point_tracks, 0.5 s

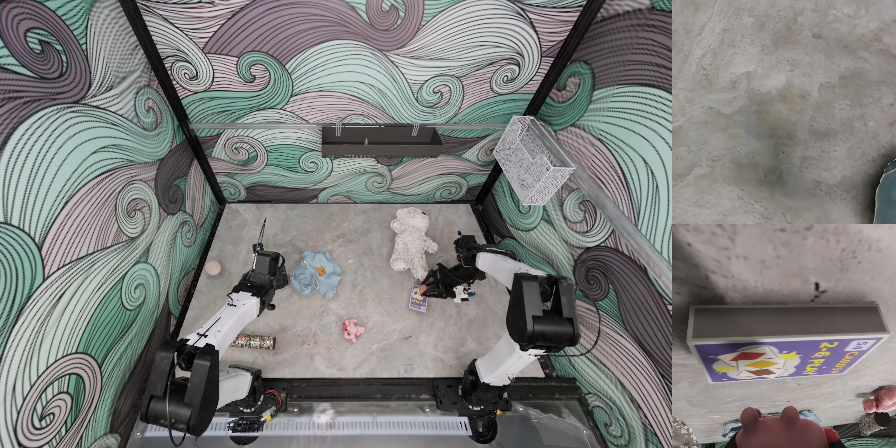R 291 215 889, -59 51 63, -18 68 -71, 39. L -227 166 888, -22 -4 98, 96 -21 20, 78. Camera 881, 0 -64 -76
0: (456.8, 275.7, 0.814)
1: (424.4, 282.4, 0.910)
2: (425.4, 297.6, 0.868)
10: (265.3, 284.3, 0.770)
11: (281.6, 271.3, 0.898)
12: (251.3, 278.7, 0.877)

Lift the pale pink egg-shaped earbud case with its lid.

0: (454.9, 277.4, 0.823)
1: (423.5, 285.4, 0.917)
2: (424.6, 299.2, 0.878)
10: (245.5, 283.4, 0.782)
11: (263.9, 269.4, 0.909)
12: (233.5, 278.0, 0.888)
